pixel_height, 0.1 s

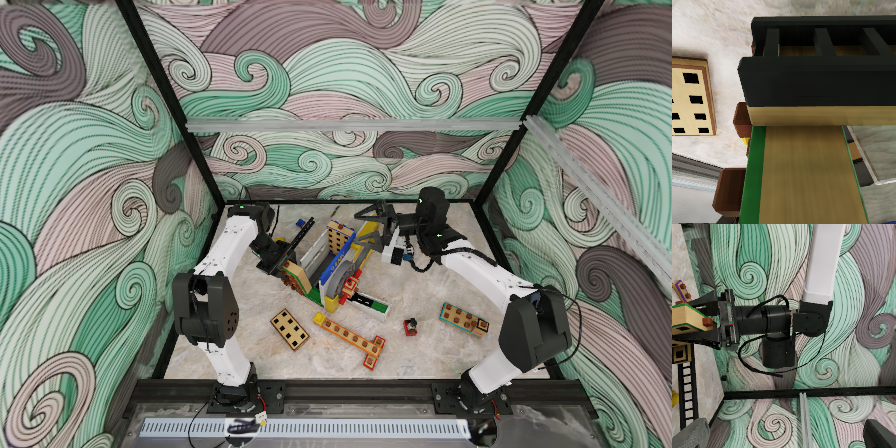R 53 532 434, -100 2 -9, -3 -100 7, 88. L -146 714 415, 43 89 -12, 54 -15 83, 43. Camera 876, -1 76 65, 100 1 0

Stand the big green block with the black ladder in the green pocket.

R359229344500500500499 L294274167495498498457
